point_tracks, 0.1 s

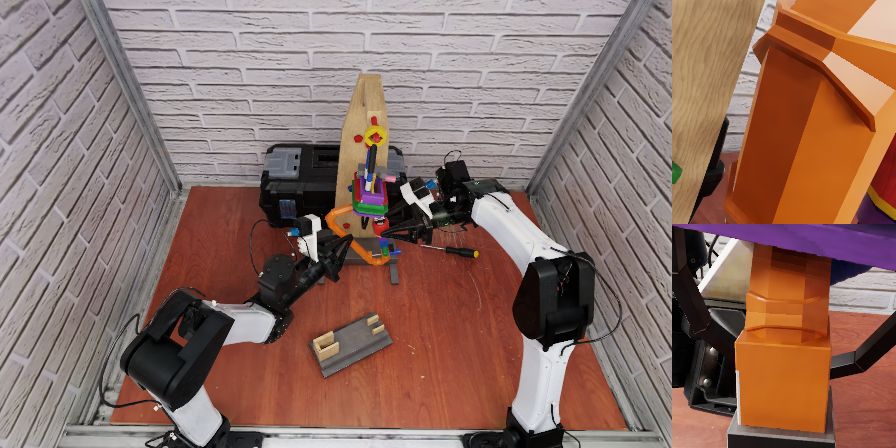R 105 5 805, -98 22 2, -16 -77 62, 36. L 20 32 825, 70 -61 36, 62 28 -73, 16. Camera 887, 1 -63 -78
0: (439.6, 214.2, 0.802)
1: (388.0, 236.5, 0.787)
2: (381.9, 216.5, 0.822)
10: (305.1, 274.4, 0.781)
11: (350.2, 241.1, 0.811)
12: (339.8, 236.0, 0.838)

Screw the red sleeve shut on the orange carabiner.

0: (445.5, 218.6, 0.798)
1: (394.2, 240.2, 0.780)
2: (387.6, 221.5, 0.813)
10: (306.6, 275.3, 0.781)
11: (350.7, 241.9, 0.814)
12: (344.7, 238.6, 0.830)
